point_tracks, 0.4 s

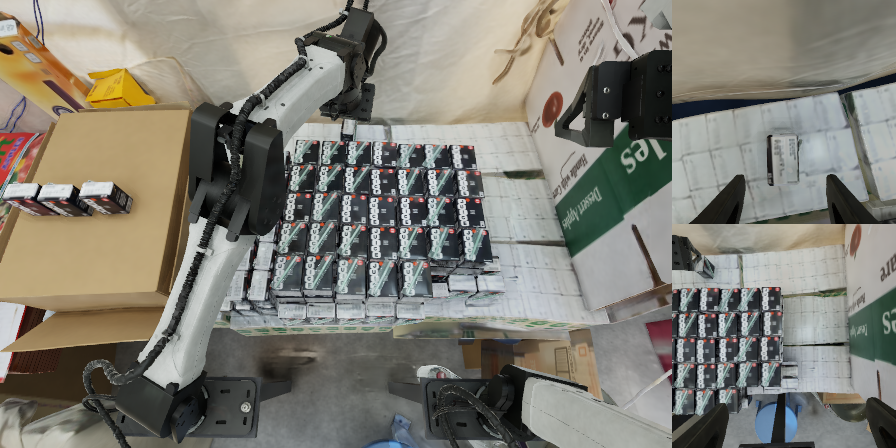R 285 -99 323, 2 -3 100, 100 2 -2, 94. L 30 -250 697, 10 -5 99, 98 17 -9, 56. Camera 642, -1 -43 -90
0: (774.1, 75.9, 0.203)
1: (557.2, 126.5, 0.324)
2: (669.6, 128.2, 0.322)
10: (345.7, 91.7, 0.578)
11: (366.4, 113.8, 0.694)
12: (332.5, 109.2, 0.701)

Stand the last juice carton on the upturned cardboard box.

0: (774.3, 75.9, 0.203)
1: (557.2, 126.4, 0.323)
2: (669.5, 128.3, 0.322)
10: (345.5, 92.6, 0.578)
11: (366.0, 115.0, 0.694)
12: (331.9, 110.3, 0.701)
